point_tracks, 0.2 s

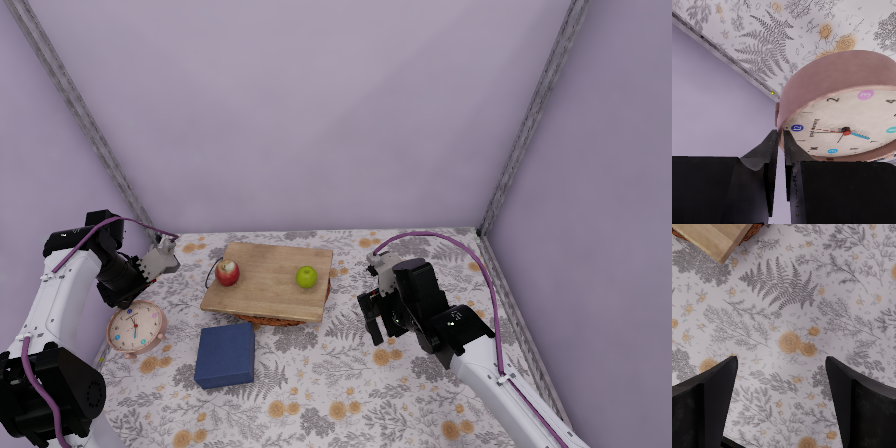R 102 200 733, -35 4 93, 87 -36 34, 76. L -486 184 782, -5 53 84, 63 67 -39, 5. Camera 885, -1 -71 -71
0: (414.9, 330.1, 0.620)
1: (364.6, 326.4, 0.716)
2: (401.1, 306.3, 0.749)
10: (98.2, 283.3, 0.681)
11: (128.3, 307.4, 0.777)
12: (124.1, 299.3, 0.787)

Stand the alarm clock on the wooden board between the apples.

0: (414.9, 330.2, 0.620)
1: (364.6, 326.4, 0.716)
2: (401.1, 306.3, 0.749)
10: (101.6, 282.3, 0.614)
11: (132.6, 296.1, 0.724)
12: (128.3, 288.4, 0.728)
